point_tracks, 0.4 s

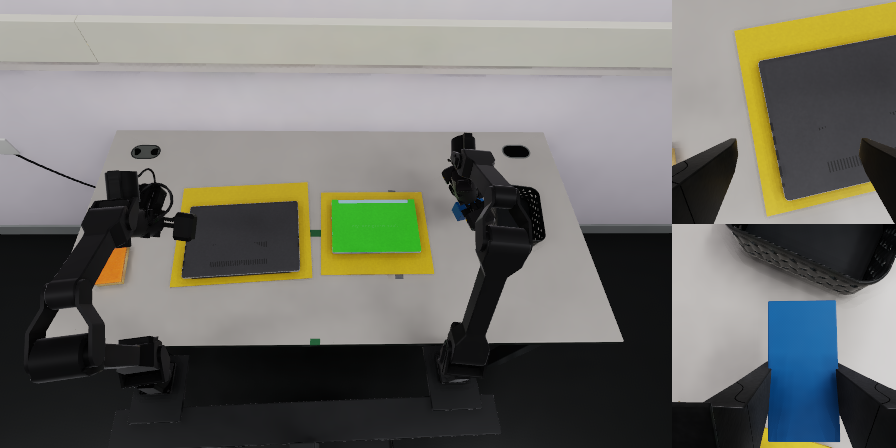R 365 -48 1052, 37 36 86, 28 84 -47, 40. L -404 -1 926, 6 -1 100, 99 12 -5, 80. Camera 1000, 2 -50 -86
0: (465.1, 187.5, 0.949)
1: (463.6, 198.0, 1.066)
2: (473.3, 215.7, 1.038)
10: (141.5, 224.1, 0.806)
11: (189.4, 226.1, 0.923)
12: (149.6, 221.1, 0.928)

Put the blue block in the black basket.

0: (488.3, 180.9, 0.956)
1: (490.5, 199.5, 1.061)
2: (492.1, 213.3, 1.039)
10: (141.5, 224.1, 0.806)
11: (189.5, 226.1, 0.923)
12: (149.6, 221.1, 0.928)
